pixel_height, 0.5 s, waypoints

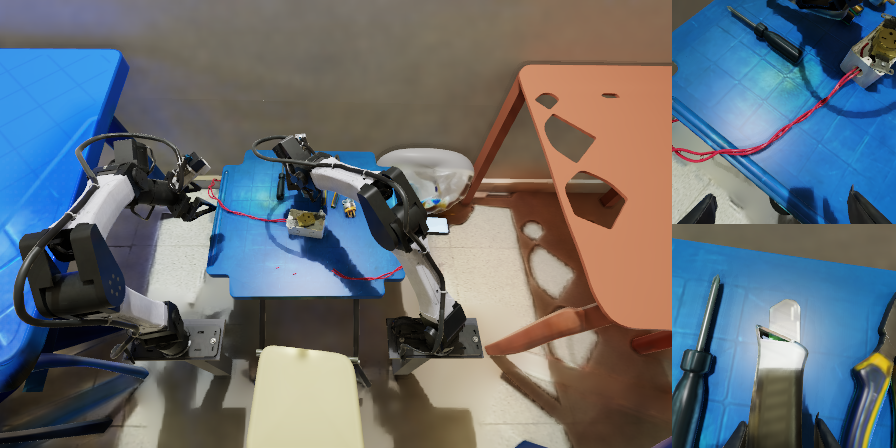R -75 851 638, -7 80 59, 99 -1 14, 35. L -318 763 505, 56 74 38, 61 -6 -79, 74. Camera 906, 2 87 49, 100 -2 0

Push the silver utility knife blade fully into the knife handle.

R306180027505514500484 L204197152506504500501
